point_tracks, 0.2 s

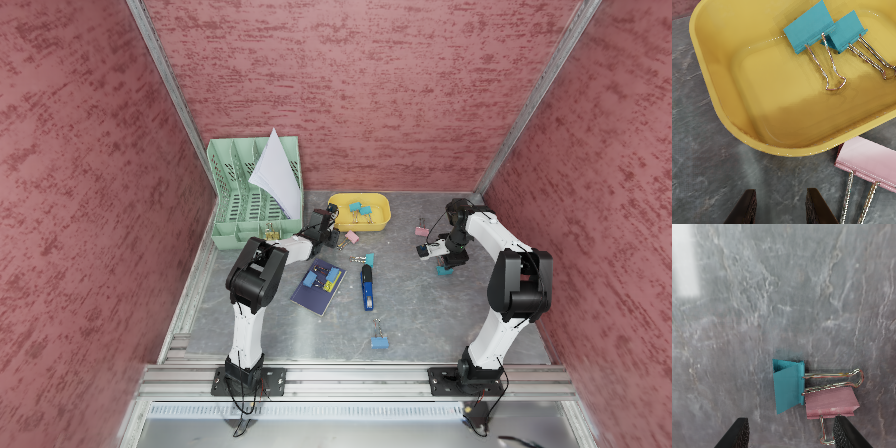R 369 124 927, -1 60 80, -11 -79 60, 52. L -17 27 1034, 30 -15 94, 91 32 -24, 32. Camera 886, 1 -61 -79
0: (457.2, 240.7, 0.832)
1: (448.2, 269.8, 0.906)
2: (440.9, 251.3, 0.949)
10: (320.3, 237.4, 0.921)
11: (337.9, 233.4, 1.028)
12: (325.4, 228.9, 1.040)

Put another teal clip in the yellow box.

0: (457.4, 242.8, 0.840)
1: (448.0, 271.3, 0.914)
2: (440.5, 253.2, 0.956)
10: (320.6, 237.8, 0.923)
11: (338.3, 234.1, 1.029)
12: (326.0, 229.4, 1.042)
